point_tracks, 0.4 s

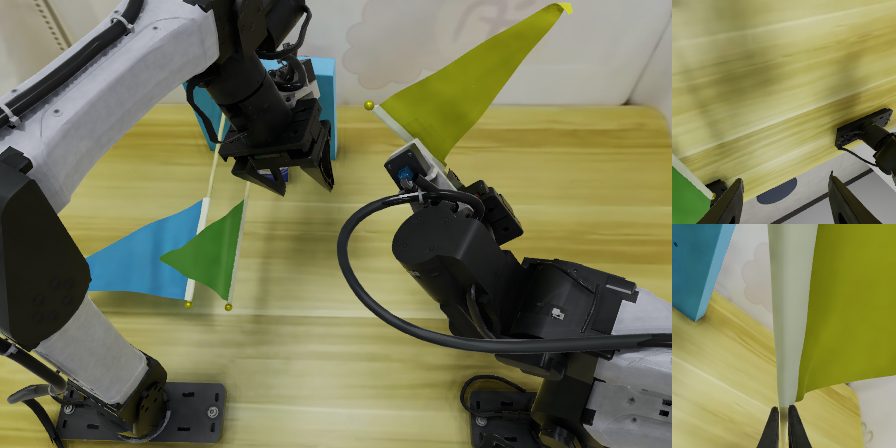R 126 -45 608, 1 -67 74, 78 -46 -43, 5. L -38 -47 623, 38 59 72, 90 -6 -43, 56. Camera 720, -2 -44 -90
0: (468.1, 262.1, 0.519)
1: (440.6, 189.0, 0.613)
2: (460.1, 177.9, 0.603)
10: (250.5, 103.5, 0.537)
11: (332.8, 179.3, 0.607)
12: (274.1, 185.4, 0.640)

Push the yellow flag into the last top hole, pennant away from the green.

0: (438.5, 300.9, 0.519)
1: (398.1, 204.5, 0.589)
2: (412.8, 194.7, 0.579)
10: (264.1, 100.8, 0.537)
11: (350.7, 173.2, 0.603)
12: (289.4, 192.3, 0.630)
